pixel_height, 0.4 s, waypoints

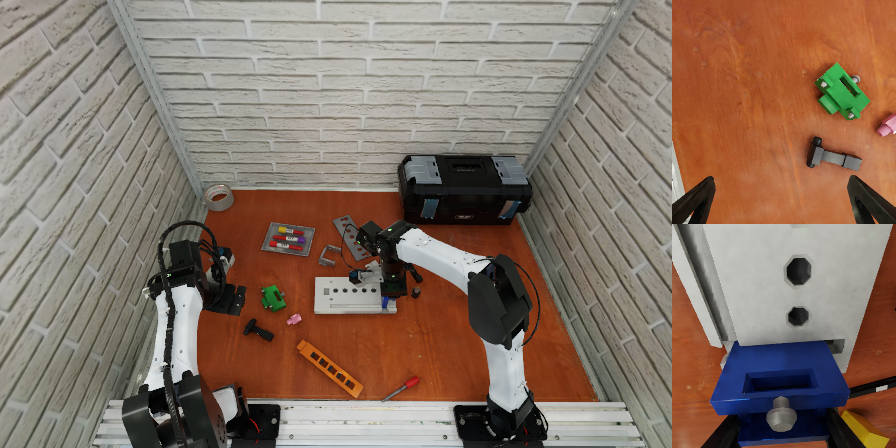R 166 826 435, 17 98 5, 3 -6 100, 53. L -276 761 369, 6 93 36, 98 0 -18, 94. Camera 895, 1 78 62, 100 -1 0

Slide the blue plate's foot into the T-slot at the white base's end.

R393282070503500501497 L224298133
